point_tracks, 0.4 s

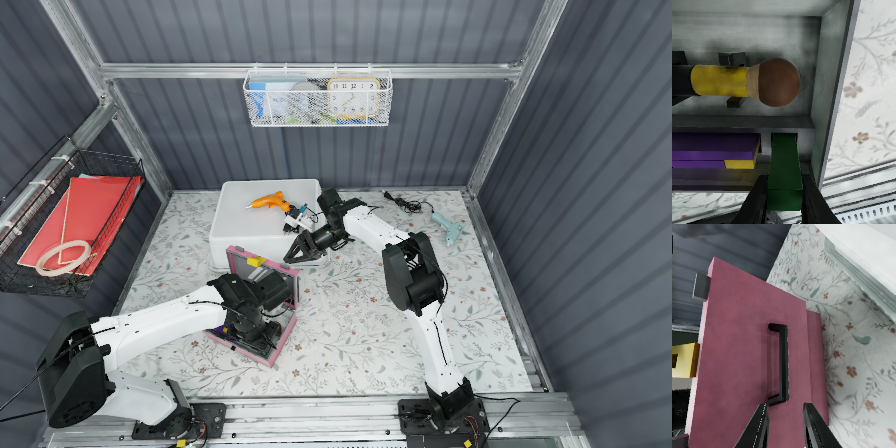R -123 94 862, -84 53 10, 23 19 96, 23. L -184 290 782, 1 64 77, 92 30 -26, 21. Camera 867, -1 -64 -77
0: (327.8, 235.6, 0.851)
1: (287.5, 258.2, 0.842)
2: (293.3, 259.6, 0.883)
10: (250.1, 322.9, 0.690)
11: (267.9, 345.8, 0.777)
12: (253.7, 339.2, 0.788)

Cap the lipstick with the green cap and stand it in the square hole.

0: (327.8, 235.6, 0.851)
1: (287.6, 258.3, 0.842)
2: (293.2, 259.5, 0.882)
10: (251.2, 325.1, 0.700)
11: (265.1, 345.8, 0.789)
12: (258.2, 342.6, 0.795)
